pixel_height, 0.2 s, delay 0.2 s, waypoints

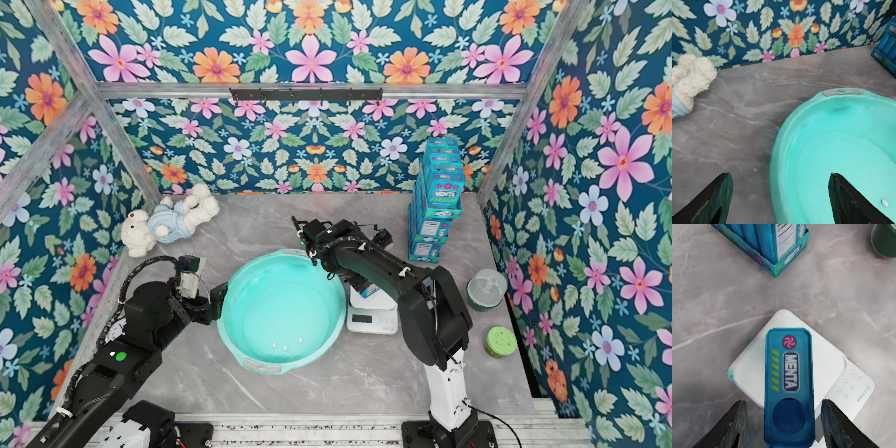R 81 772 467, 46 82 34, 58 1 -81, 54. L -278 694 390, 27 42 87, 96 1 -30, 69. Camera 905, 0 78 63, 100 0 0

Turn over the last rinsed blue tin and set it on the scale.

R360264203500501500501 L211283211500500500501
